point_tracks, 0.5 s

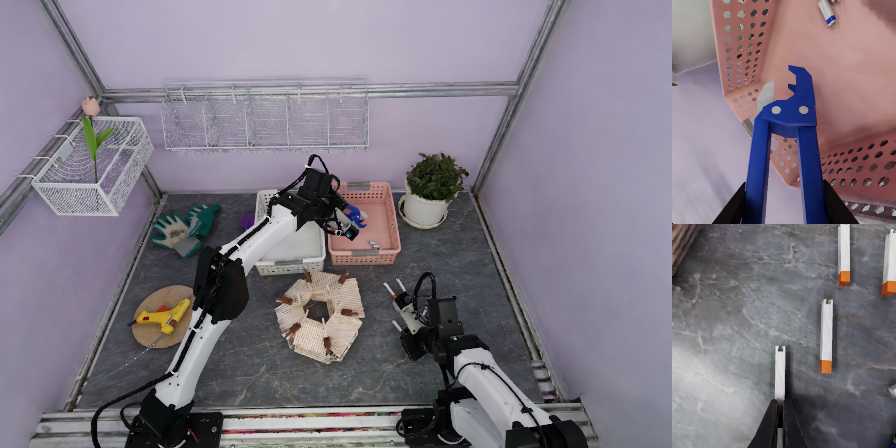R 180 286 882, -32 17 93, 84 -39 37, 6. L 14 -46 1010, 47 -3 88, -60 72 35, 47. Camera 874, 0 -64 -77
0: (432.1, 340.5, 0.771)
1: (401.2, 336.4, 0.878)
2: (408.9, 331.3, 0.887)
10: (320.2, 208.3, 0.905)
11: (334.0, 216.9, 1.022)
12: (347.7, 200.4, 0.999)

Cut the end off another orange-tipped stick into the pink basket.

0: (431.6, 340.3, 0.774)
1: (402.3, 333.9, 0.884)
2: (408.2, 329.9, 0.891)
10: (320.2, 208.3, 0.905)
11: (334.2, 216.7, 1.022)
12: (347.6, 200.5, 0.999)
